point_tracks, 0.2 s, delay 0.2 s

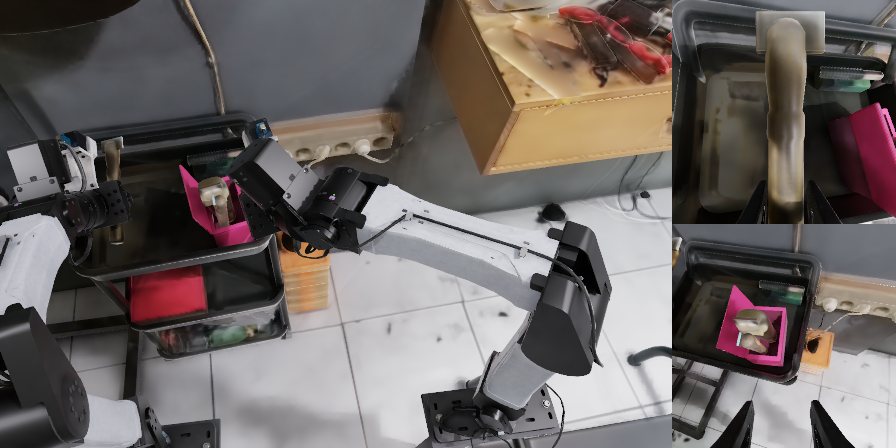R -105 -41 739, -38 -18 91, 89 -33 31, 42. L -366 -39 827, 3 -17 99, 97 -22 -7, 29. Camera 848, 2 -52 -85
0: (290.3, 208.6, 0.631)
1: (246.9, 203.2, 0.730)
2: (285.3, 190.2, 0.749)
10: (79.2, 211.1, 0.709)
11: (132.1, 197.6, 0.825)
12: (104.5, 204.2, 0.828)

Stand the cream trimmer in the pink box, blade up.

0: (283.3, 170.5, 0.592)
1: (223.4, 183.3, 0.676)
2: (263.8, 167.8, 0.709)
10: (79.6, 217.3, 0.668)
11: (133.3, 179.7, 0.768)
12: (122.5, 181.4, 0.773)
